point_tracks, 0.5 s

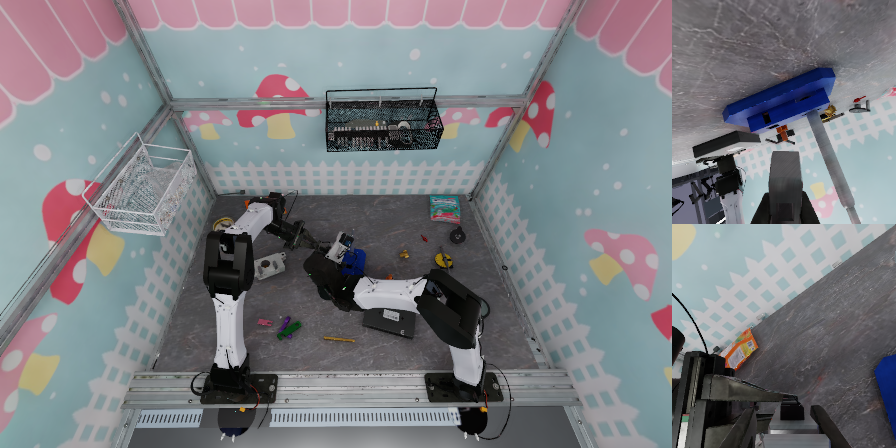R -38 71 868, -12 -56 82, 80 44 42, 35. L -74 73 935, 79 45 41, 36 -89 28, 14. Camera 876, 0 -63 -78
0: (327.6, 273.5, 0.770)
1: (316.7, 242.9, 0.857)
2: (330.9, 249.9, 0.880)
10: (283.5, 229.8, 0.886)
11: (316.2, 241.0, 0.940)
12: (312.3, 250.1, 0.930)

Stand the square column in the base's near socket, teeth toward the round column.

0: (328.7, 272.0, 0.773)
1: (318.4, 241.6, 0.860)
2: (332.0, 248.5, 0.882)
10: (283.5, 229.8, 0.887)
11: (315.4, 242.8, 0.938)
12: (313.1, 248.2, 0.932)
